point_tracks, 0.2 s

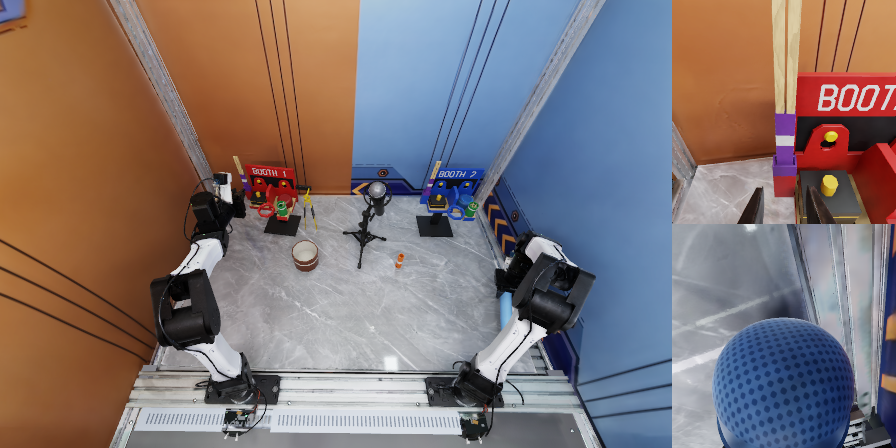R 556 237 907, 8 76 64, 93 17 -31, 37. L -318 -103 904, 15 -65 75, 99 11 -10, 27. Camera 892, -1 -63 -78
0: (518.1, 272.4, 0.829)
1: (495.7, 294.0, 0.916)
2: (515.5, 298.4, 0.898)
10: (221.9, 215.5, 0.815)
11: (245.5, 193.2, 0.902)
12: (231.8, 191.8, 0.906)

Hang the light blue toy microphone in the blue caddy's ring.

0: (524.0, 266.9, 0.790)
1: (505.9, 286.0, 0.884)
2: (513.0, 287.4, 0.878)
10: (221.9, 215.5, 0.815)
11: (245.4, 193.3, 0.902)
12: (231.9, 191.8, 0.907)
